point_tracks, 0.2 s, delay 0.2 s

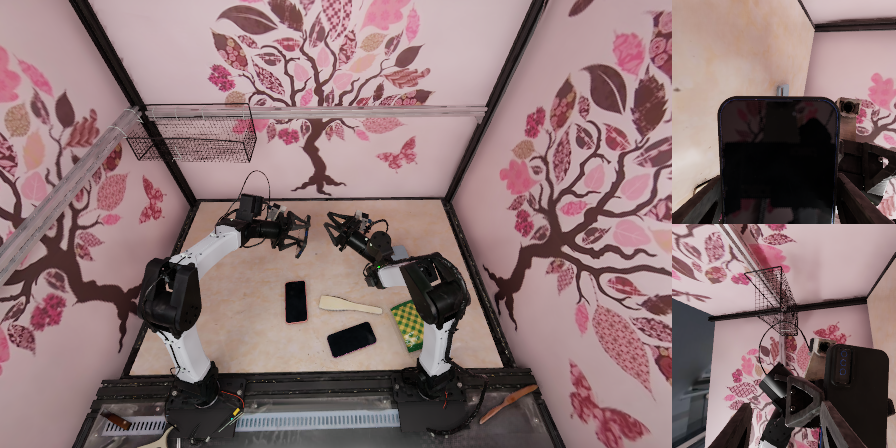R -20 -11 857, -79 -58 20, -28 63 73, 46. L -114 30 890, 85 11 52, 45 -67 -59, 75. Camera 893, 0 -64 -77
0: (360.3, 243.4, 0.832)
1: (332.5, 213.7, 0.832)
2: (327.0, 227.1, 0.881)
10: (265.2, 229.5, 0.828)
11: (306.8, 223.5, 0.862)
12: (296.0, 242.3, 0.918)

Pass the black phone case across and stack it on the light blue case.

0: (358.9, 240.2, 0.819)
1: (331.6, 209.1, 0.811)
2: (325.2, 221.9, 0.861)
10: (268.3, 226.6, 0.808)
11: (310.6, 220.5, 0.829)
12: (303.0, 236.0, 0.888)
